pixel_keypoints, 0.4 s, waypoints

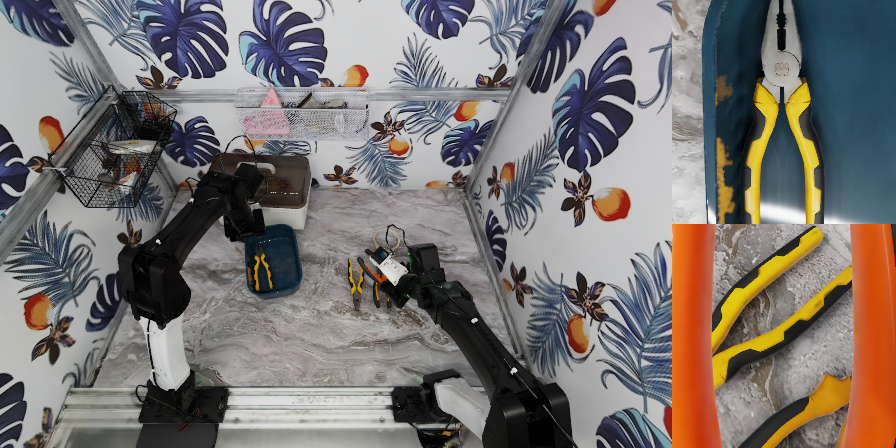R 136 154 839, -39 6 92, 68 -65 33, 44. L -244 38 886, -4 49 87, 97 -20 16, 38. Camera 882, 0 -62 -79

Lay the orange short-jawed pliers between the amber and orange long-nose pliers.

R580575545559585553565581534 L406488500426516501403523499
